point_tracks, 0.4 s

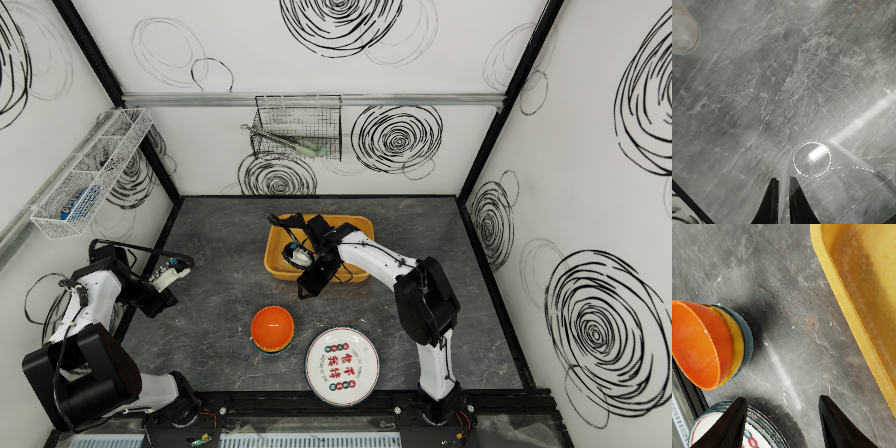R -79 183 858, -46 65 60, 45 -41 79, 57. L -448 210 827, 21 40 90, 78 48 -39, 7. Camera 883, 1 -65 -76
0: (326.7, 264.3, 0.786)
1: (300.5, 297.0, 0.827)
2: (314.8, 281.0, 0.889)
10: (136.6, 292.8, 0.720)
11: (174.3, 304.1, 0.822)
12: (168.8, 298.4, 0.832)

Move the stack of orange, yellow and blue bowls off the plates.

0: (317.1, 265.1, 0.786)
1: (294.1, 303.5, 0.811)
2: (306.6, 288.2, 0.877)
10: (134.1, 302.4, 0.728)
11: (172.6, 312.4, 0.829)
12: (168.8, 308.1, 0.838)
